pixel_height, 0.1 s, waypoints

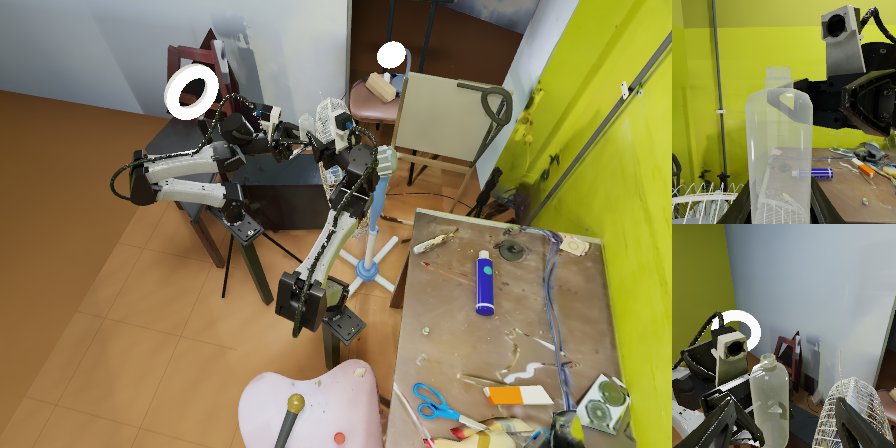R -33 686 706, -58 -11 80, 81 2 59, 72. L -74 747 734, 94 -30 -17, -18 -1 -98, 37. Camera 1127, 0 85 53, 100 0 0

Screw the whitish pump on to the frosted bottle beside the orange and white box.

R332158395480510518501 L308139379500499500463
